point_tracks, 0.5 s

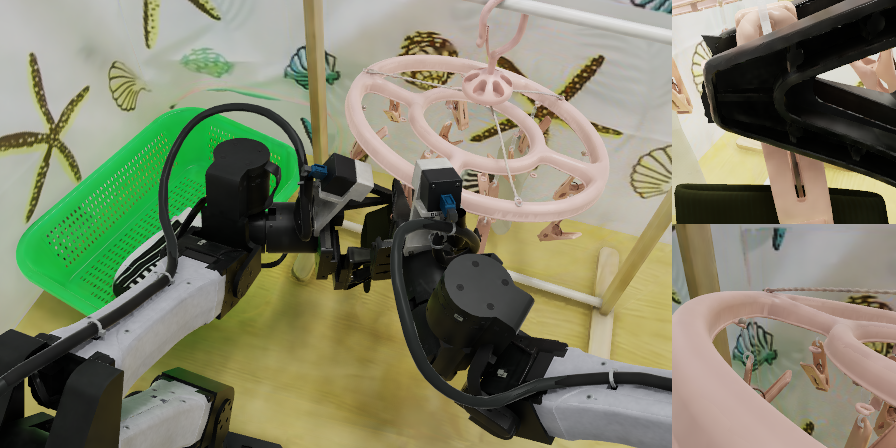R 74 -37 662, -14 -82 55, 99 -9 11, 13. L 65 4 712, 99 0 13, 7 83 -55, 79. Camera 780, 1 -63 -77
0: (431.3, 289.6, 0.597)
1: (390.6, 190.6, 0.660)
2: (421.1, 187.8, 0.664)
10: (287.5, 227.3, 0.697)
11: (398.8, 265.5, 0.685)
12: (388.5, 192.5, 0.740)

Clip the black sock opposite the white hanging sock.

0: (431.2, 289.8, 0.597)
1: (392.4, 190.5, 0.661)
2: (419.2, 188.2, 0.664)
10: (287.7, 226.2, 0.696)
11: (398.9, 261.7, 0.686)
12: (389.3, 193.0, 0.736)
